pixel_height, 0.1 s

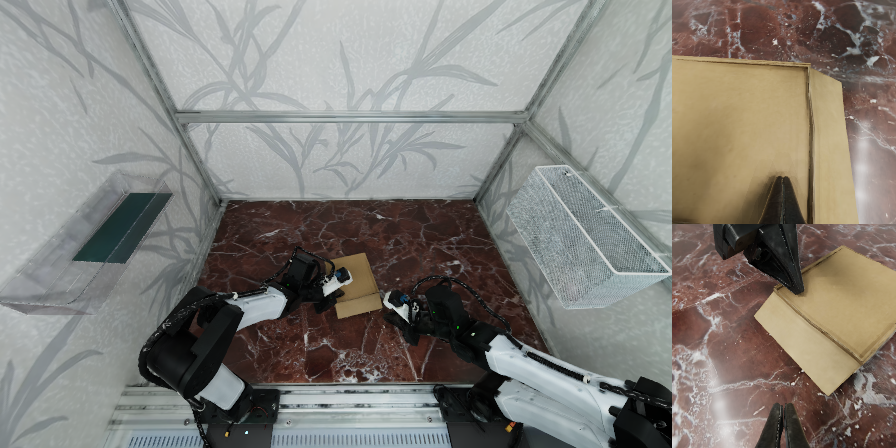R 148 714 247, -72 60 34, 45 4 89, 0. L 14 739 330, 74 63 25, 31 1 -95, 0. Camera 798, 0 77 64, 100 0 0

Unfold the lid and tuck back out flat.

R387315087503536499500 L336300035491498507500
